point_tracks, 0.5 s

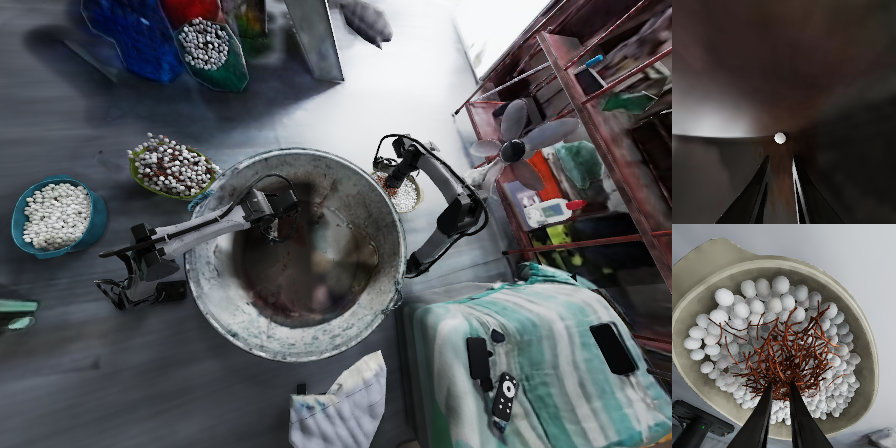R 236 -174 881, -18 26 95, 52 -79 31, 15. L -246 -58 747, -24 -17 95, -97 10 -23, 22. Camera 850, 19 -26 -95
0: (402.3, 171.1, 0.767)
1: (387.2, 187.8, 0.875)
2: (390.7, 182.1, 0.886)
10: (268.2, 212.5, 0.632)
11: (265.1, 209.2, 0.742)
12: (276.5, 208.2, 0.752)

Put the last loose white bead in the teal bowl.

0: (402.6, 170.9, 0.766)
1: (386.9, 188.5, 0.873)
2: (391.2, 181.3, 0.887)
10: (268.8, 211.0, 0.633)
11: (266.9, 211.9, 0.746)
12: (277.2, 207.1, 0.752)
